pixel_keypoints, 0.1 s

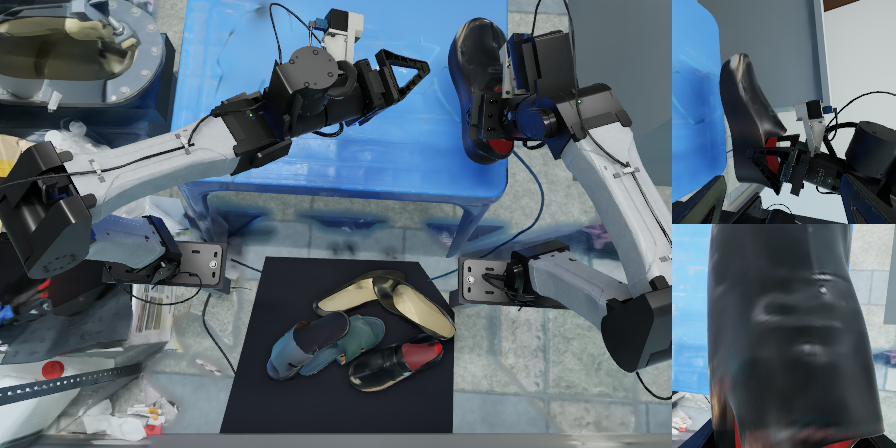R 246 -168 859, -12 -18 98, 99 1 12, 72. L 98 -201 761, 87 -35 36, 35 -8 -93, 83. Camera 1455, 0 -20 -98

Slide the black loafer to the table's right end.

R689333525649336529680339516 L496323519588273524550310524
